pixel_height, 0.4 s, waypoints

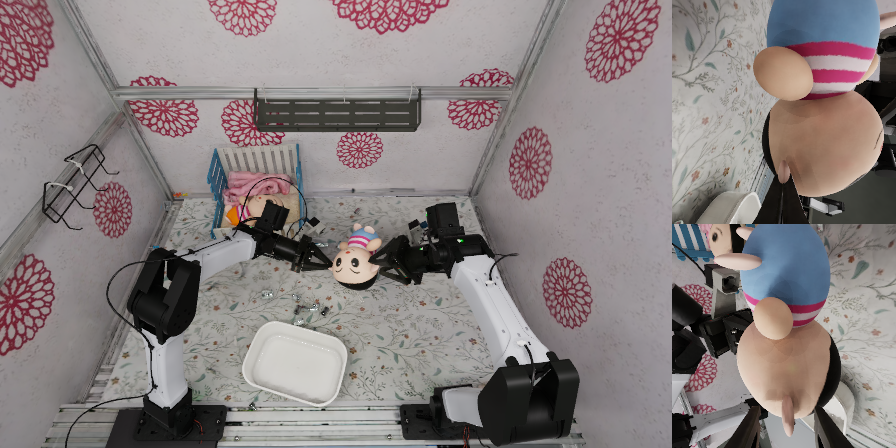R 92 650 416, -72 64 28, 60 77 -22, 40. L -32 717 460, 93 28 -24, 24 -96 -15, 2. Camera 889, -1 77 64, 100 2 0

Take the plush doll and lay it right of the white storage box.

R379265239502499499499 L328265172501500501498
